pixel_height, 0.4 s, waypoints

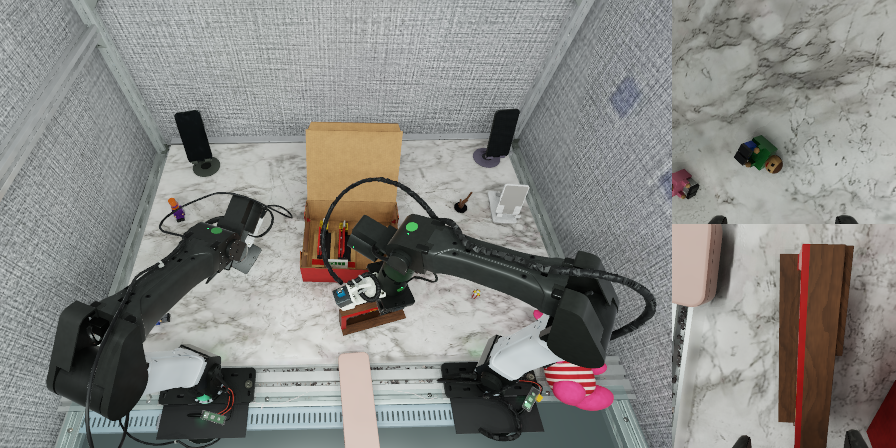R 93 738 285, -13 99 -7, -29 3 96, 39. L -239 756 419, -22 86 45, 84 40 -36, 48. Camera 856, 0 84 55, 100 0 0

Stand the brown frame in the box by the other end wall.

R378299123502503503501 L218231111531486492501
